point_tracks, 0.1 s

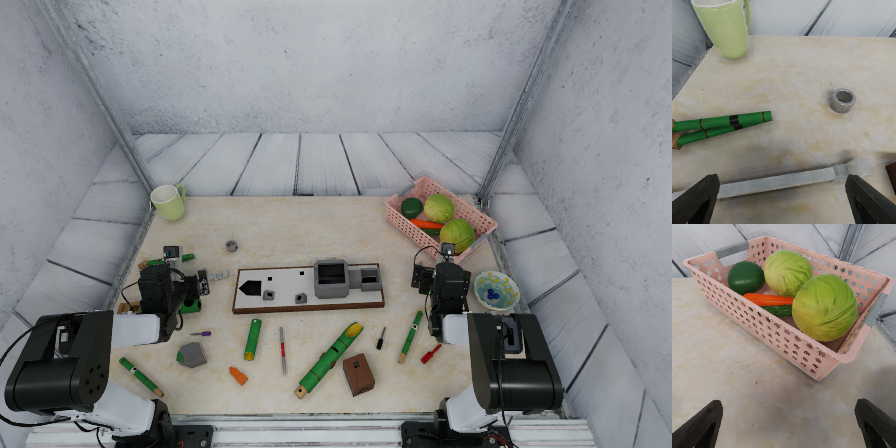R 277 118 937, 20 -40 89, 98 12 -16, 92. L -405 133 945, -10 -35 93, 100 -5 8, 92. Camera 881, 0 -65 -76
0: (442.1, 293.7, 0.829)
1: (417.5, 265.0, 0.946)
2: (460.4, 270.8, 0.927)
10: (171.9, 296.9, 0.833)
11: (208.3, 271.5, 0.950)
12: (165.6, 274.2, 0.940)

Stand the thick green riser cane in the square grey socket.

10: (171.1, 296.2, 0.830)
11: (201.5, 272.3, 0.947)
12: (171.1, 273.5, 0.939)
